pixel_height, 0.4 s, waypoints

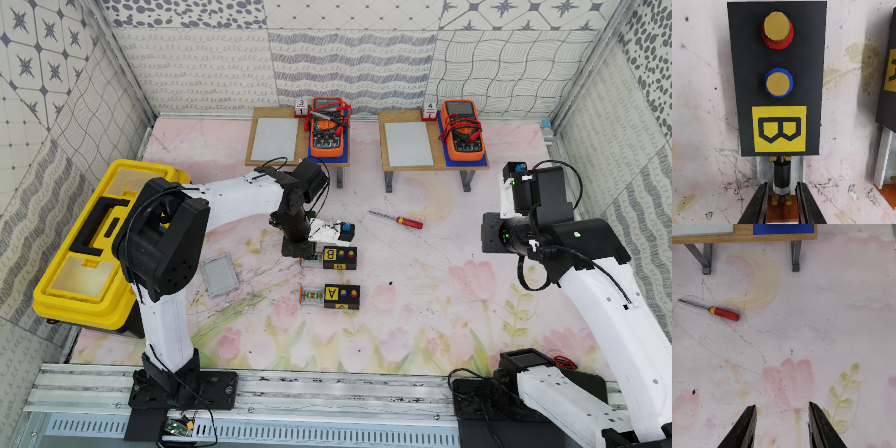R 284 650 391, 2 81 58, 100 -1 -3, 36. L -72 823 440, 19 98 -3, -5 -1 -100, 21. Camera 863, -1 85 53, 100 2 0

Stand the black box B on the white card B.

R497230213500499501499 L307245068501500499499
